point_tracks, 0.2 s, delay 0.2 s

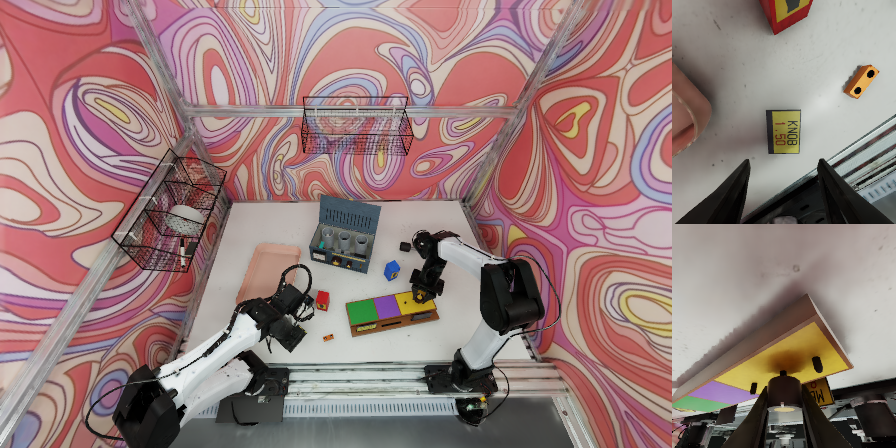R 283 253 864, -13 83 55, 88 35 -31, 29. L -140 342 791, 11 53 84, 76 49 -41, 61. Camera 886, 0 -64 -77
0: (430.9, 273.0, 0.798)
1: (412.1, 295.3, 0.872)
2: (426.3, 301.6, 0.857)
10: (279.6, 326.3, 0.691)
11: (300.4, 342.7, 0.775)
12: (282.3, 325.1, 0.808)

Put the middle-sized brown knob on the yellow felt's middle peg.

0: (429.7, 274.9, 0.807)
1: (413.4, 297.8, 0.878)
2: (423.0, 302.1, 0.868)
10: (279.6, 326.3, 0.691)
11: (300.4, 342.7, 0.775)
12: (282.3, 325.0, 0.808)
